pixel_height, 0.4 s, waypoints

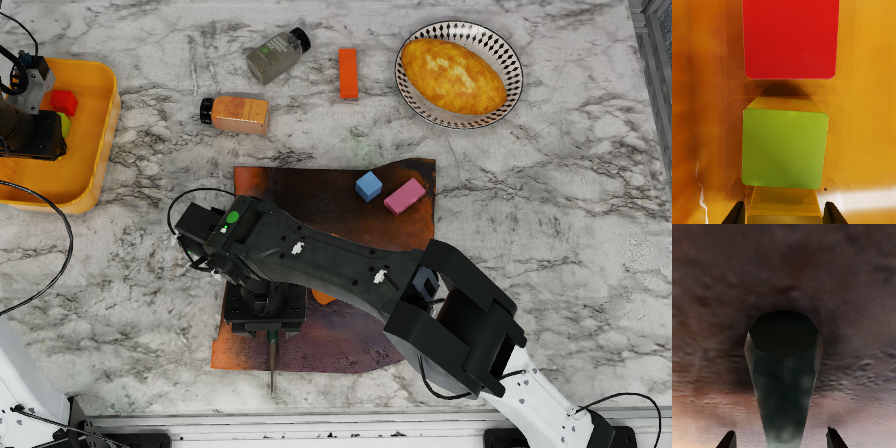R -76 842 162, 1 95 -30, 100 -1 2, 43. L -431 839 445, 3 97 24, 100 -1 -9, 38. Camera 863, 1 93 36, 100 -2 0

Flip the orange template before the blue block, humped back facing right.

R272325051501500500501 L039139060501499500502
